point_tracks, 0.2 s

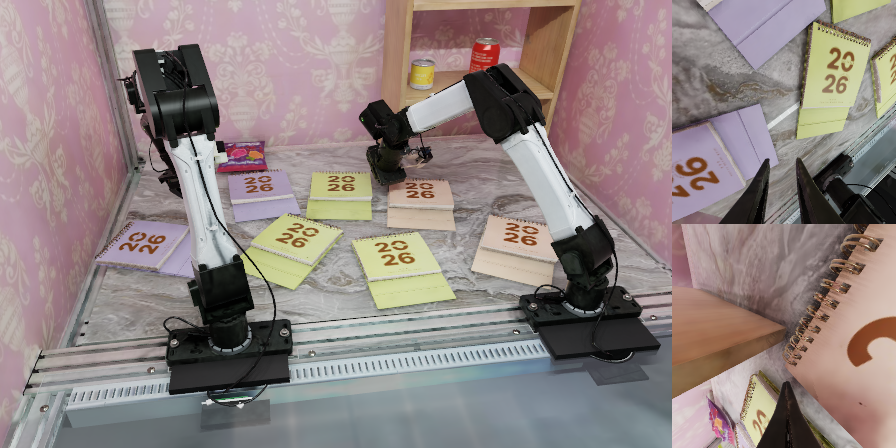R 114 -114 1325, -9 37 92, 31 89 -33, 0. L -259 -42 1058, 37 80 47, 85 -10 -51, 28. Camera 657, 0 -83 -55
0: (389.8, 155.1, 1.214)
1: (379.9, 175.2, 1.329)
2: (382.5, 182.1, 1.322)
10: (175.9, 151.2, 1.002)
11: (215.4, 201.6, 1.046)
12: (198.1, 204.4, 1.070)

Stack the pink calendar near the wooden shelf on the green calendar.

0: (390.2, 155.7, 1.214)
1: (380.3, 176.0, 1.329)
2: (383.0, 182.8, 1.322)
10: (175.9, 151.2, 1.002)
11: (215.6, 201.6, 1.045)
12: (197.9, 204.4, 1.070)
